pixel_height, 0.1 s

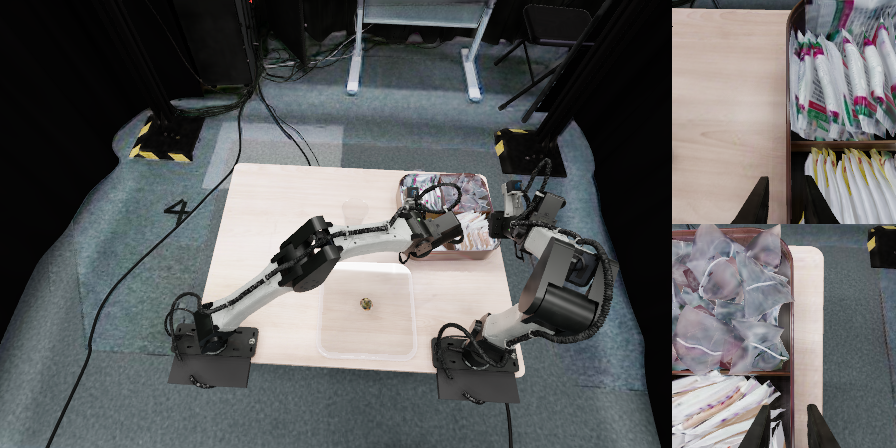R 445 843 515, -5 73 69, 100 4 3, 24. L 193 856 509, -2 68 73, 100 2 1, 23. Camera 909, 1 86 51, 100 -1 0

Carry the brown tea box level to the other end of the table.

R495220059501501499501 L402222051499501498499
